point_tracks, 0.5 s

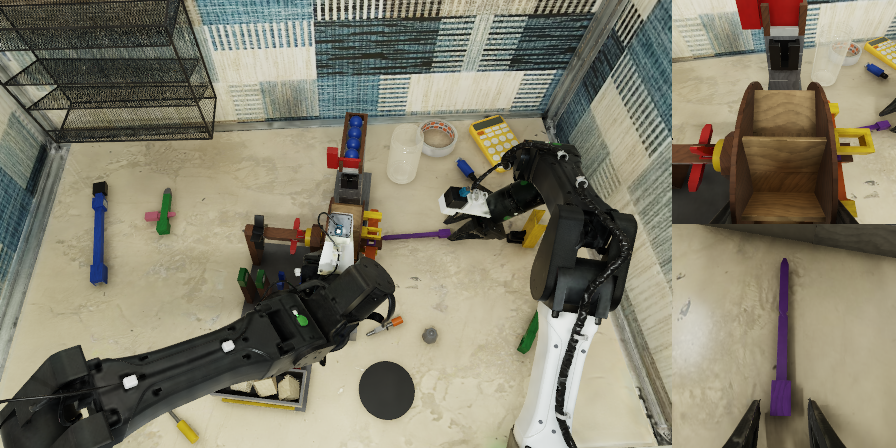R 233 9 915, -68 40 62, -8 -87 48, 34. L 8 55 747, 10 -43 90, 99 11 -6, 58. Camera 827, -1 -49 -87
0: (507.5, 202.9, 0.840)
1: (455.6, 240.7, 0.902)
2: (450.2, 216.8, 0.928)
10: (333.0, 301.1, 0.640)
11: (364.8, 260.7, 0.745)
12: (316.9, 255.3, 0.750)

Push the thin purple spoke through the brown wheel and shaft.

0: (503.8, 205.5, 0.846)
1: (452.8, 243.6, 0.907)
2: (447.4, 219.6, 0.934)
10: (333.0, 301.0, 0.640)
11: (352.1, 259.3, 0.746)
12: (329.5, 256.8, 0.748)
